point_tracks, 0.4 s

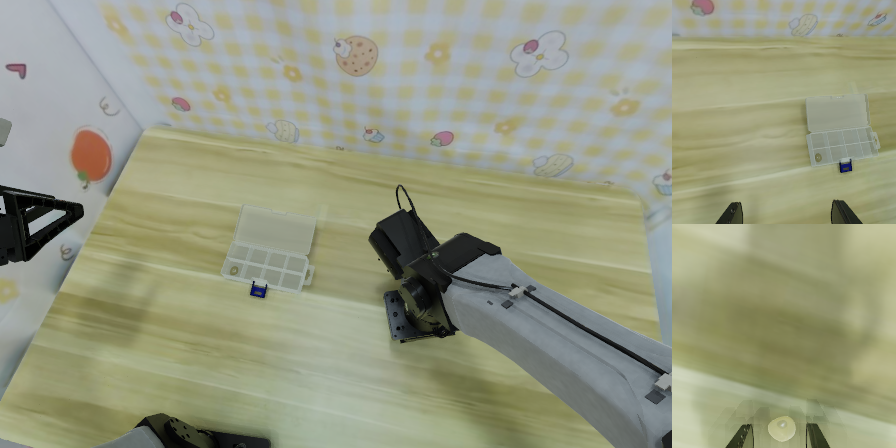R 125 153 581, 7 43 90, 99 -15 0, 29. L -319 -19 430, 44 -23 87, 90 21 -40, 49. Camera 615, -6 -42 -91
0: (428.9, 304.3, 0.473)
1: (401.1, 324.9, 0.581)
2: (432.4, 320.1, 0.581)
10: (-91.3, 234.2, 0.325)
11: (76.8, 213.6, 0.416)
12: (40.5, 202.3, 0.444)

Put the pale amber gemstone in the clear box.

0: (431.6, 307.2, 0.473)
1: (403.0, 327.8, 0.581)
2: (434.6, 322.7, 0.581)
10: (-91.3, 234.2, 0.325)
11: (76.6, 213.5, 0.416)
12: (40.7, 202.3, 0.443)
